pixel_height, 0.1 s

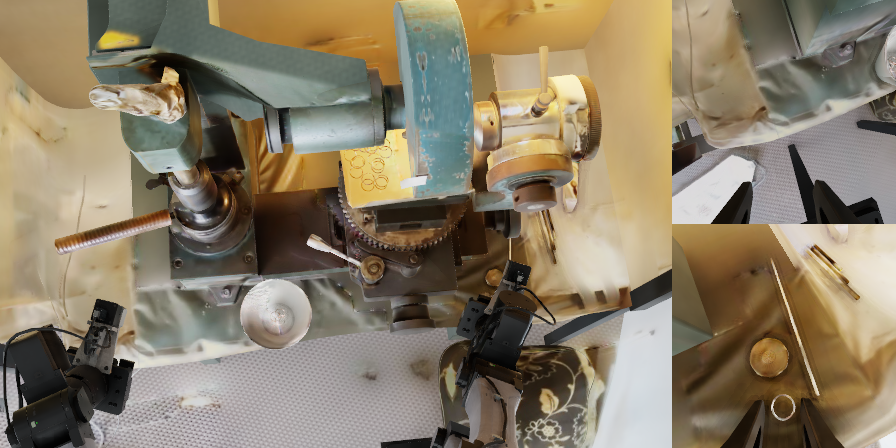R 260 1353 235, 19 77 61, 94 4 -34, 28. L -319 1206 120, 11 91 39, 97 0 -25, 45. Camera 1367, 0 97 26, 100 0 0

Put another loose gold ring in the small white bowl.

R494303011499500501499 L113364160
